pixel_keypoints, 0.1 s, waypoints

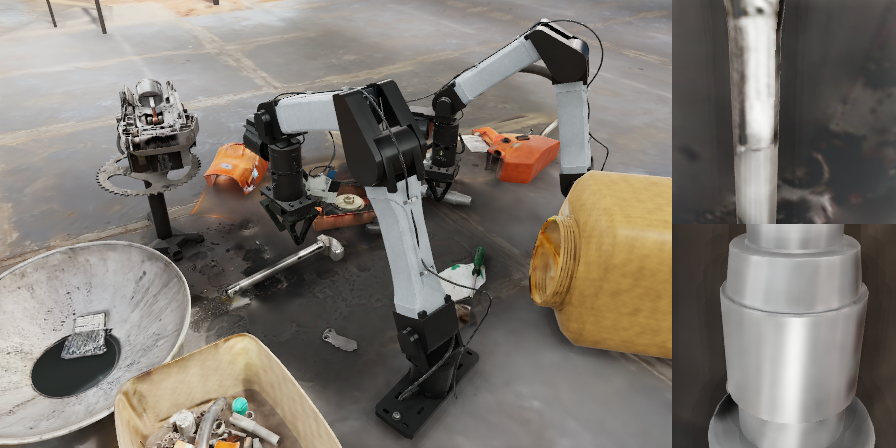R 259 -74 1260, 4 84 55, 41 -51 75, 31. L -88 17 993, 1 83 56, 62 44 -65, 56. Camera 681, 1 -82 -58

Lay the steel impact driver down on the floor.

R604387504594463497602441514 L452433500467527498444499502
